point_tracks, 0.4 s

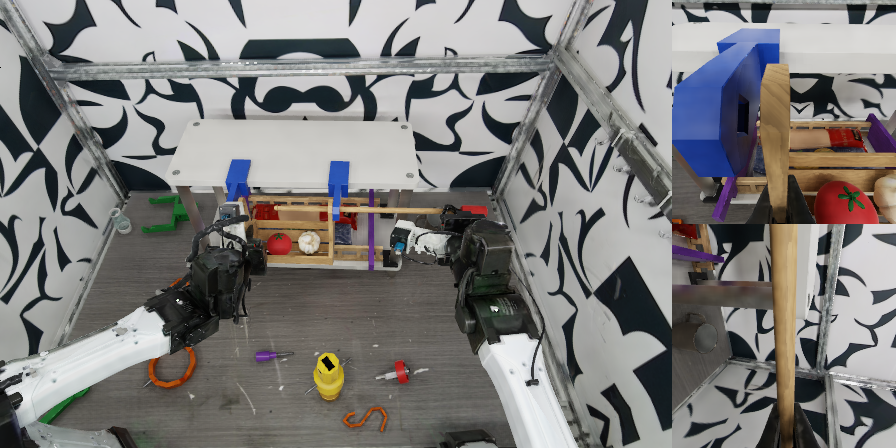R 203 -21 718, 0 -60 80, -2 -80 -60, 10. L -173 14 777, 4 -62 79, 100 2 -4, 8. Camera 889, -1 -63 -77
0: (466.4, 256.9, 0.622)
1: (447.7, 218.8, 0.727)
2: (450.2, 205.4, 0.709)
10: (231.7, 275.3, 0.682)
11: (254.1, 231.2, 0.776)
12: (239.9, 230.9, 0.777)

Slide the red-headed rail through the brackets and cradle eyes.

0: (458.5, 257.5, 0.626)
1: (444.3, 219.8, 0.730)
2: (447.0, 207.3, 0.714)
10: (231.7, 275.2, 0.682)
11: (252.1, 231.0, 0.776)
12: (241.9, 230.8, 0.777)
